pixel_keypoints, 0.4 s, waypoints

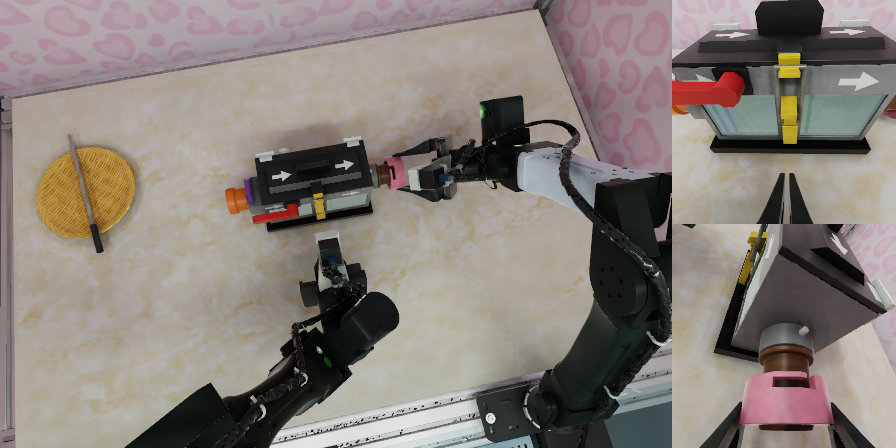R 117 -94 768, -90 4 43, -16 -96 -25, 57. L -17 37 719, -17 -79 59, 98 -17 6, 3. Camera 767, 0 -28 -96

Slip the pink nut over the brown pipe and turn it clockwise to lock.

R633412504567450502561396506 L502631500495531500484535500
